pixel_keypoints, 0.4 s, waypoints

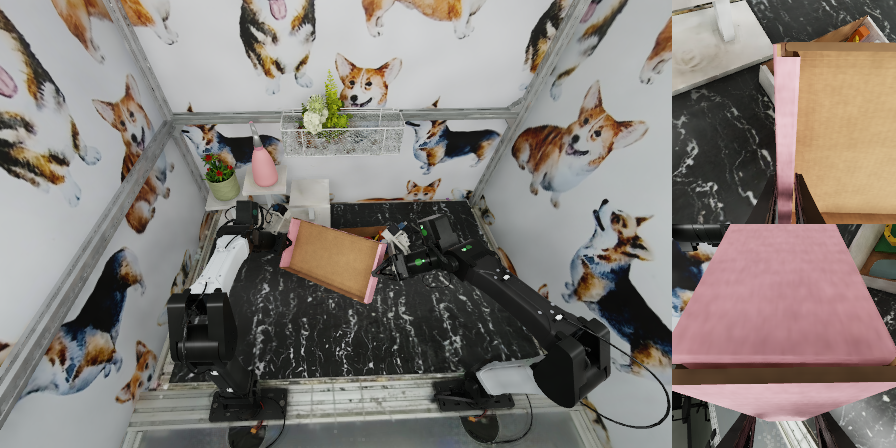R 115 131 742, -85 31 43, 48 10 87, 41. L -156 60 887, 49 11 87, 83 23 -50, 12. Camera 895, 0 -65 -76

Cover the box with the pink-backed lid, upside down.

R586556500539573507545572497 L419524474454531472442524482
